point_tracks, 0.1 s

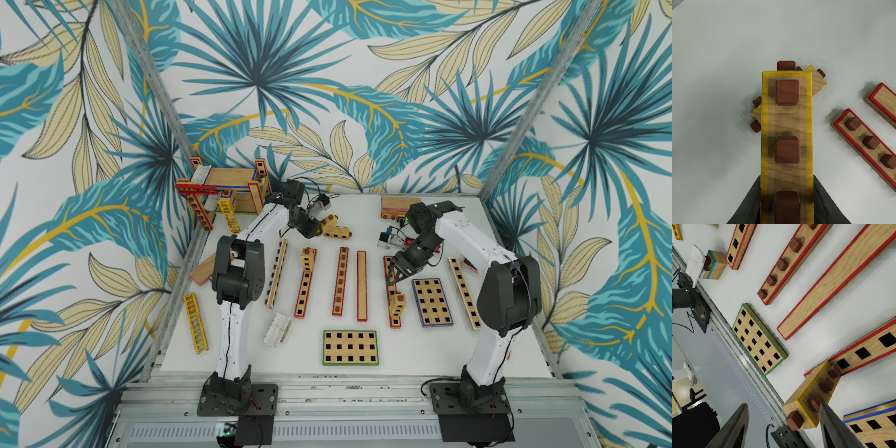R 167 158 829, -51 75 42, 59 -4 80, 53. L -67 18 1011, 45 28 85, 64 56 -52, 31. Camera 896, 2 -62 -78
0: (420.9, 249.2, 0.779)
1: (388.6, 281.5, 0.800)
2: (399.6, 276.7, 0.858)
10: (297.5, 219.1, 0.909)
11: (321.3, 233.3, 0.998)
12: (312.4, 225.0, 1.024)

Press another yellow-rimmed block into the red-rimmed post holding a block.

0: (415.6, 233.1, 0.784)
1: (379.8, 261.4, 0.808)
2: (385.9, 252.2, 0.872)
10: (297.6, 221.1, 0.874)
11: (325.1, 235.0, 0.951)
12: (323.2, 230.7, 0.964)
